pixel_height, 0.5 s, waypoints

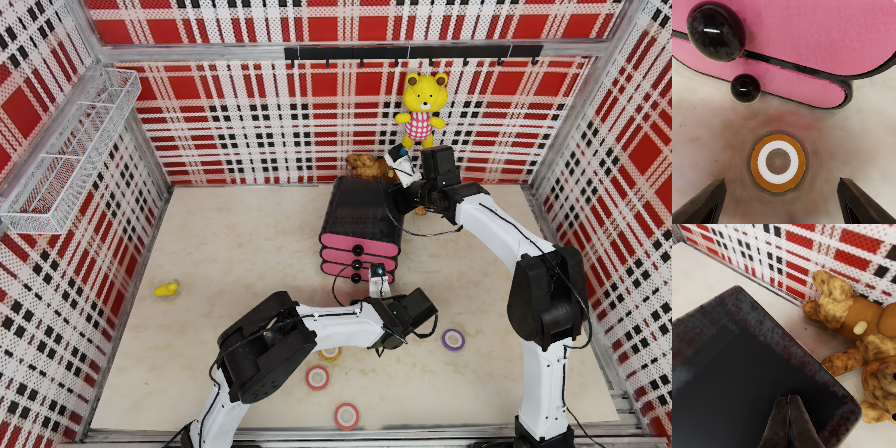R 135 700 676, -48 60 64, 80 0 59, 0. L 93 843 445, -5 71 71, 99 -2 10, 77. Camera 896, 0 77 63, 100 0 0

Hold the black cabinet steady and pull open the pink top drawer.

R389197177500497500500 L375307048499500503499
